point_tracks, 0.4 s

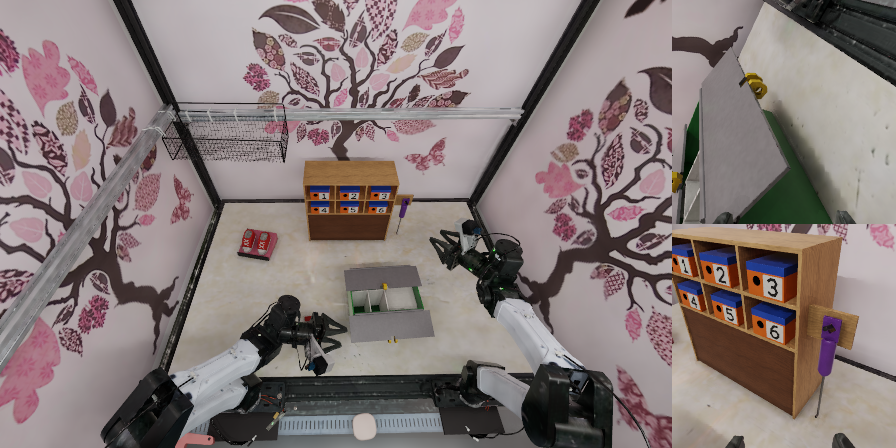R 301 39 795, -58 -53 62, 81 -45 37, 43. L 10 314 750, 93 22 29, -31 90 31, 49. Camera 890, 1 -64 -77
0: (475.3, 262.6, 0.720)
1: (431.4, 242.2, 0.783)
2: (445.8, 232.2, 0.806)
10: (297.6, 332.9, 0.715)
11: (335.9, 346.8, 0.761)
12: (343.7, 327.6, 0.739)

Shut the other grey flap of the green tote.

0: (475.3, 262.5, 0.720)
1: (431.3, 242.3, 0.783)
2: (445.9, 232.2, 0.806)
10: (297.7, 331.1, 0.713)
11: (336.5, 342.8, 0.762)
12: (343.5, 323.2, 0.740)
